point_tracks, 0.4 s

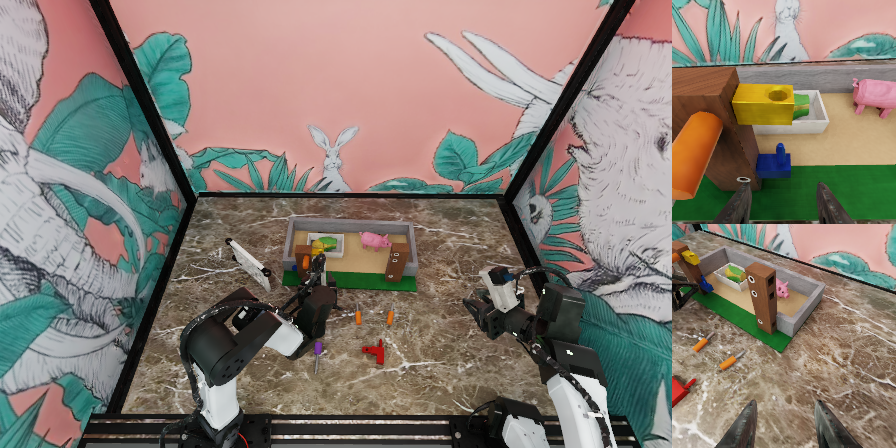R 316 171 757, -45 -25 86, 86 -39 33, 42. L -43 143 926, 5 -55 84, 100 4 -3, 46. Camera 884, 1 -64 -77
0: (522.9, 325.1, 0.654)
1: (464.1, 305.0, 0.747)
2: (483.6, 292.2, 0.768)
10: (316.2, 307.6, 0.825)
11: (332.4, 275.7, 0.925)
12: (308.8, 274.5, 0.927)

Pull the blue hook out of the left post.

0: (522.9, 325.1, 0.654)
1: (464.0, 305.0, 0.747)
2: (483.6, 292.2, 0.768)
10: (315.3, 308.5, 0.825)
11: (331.7, 276.6, 0.925)
12: (307.7, 275.4, 0.927)
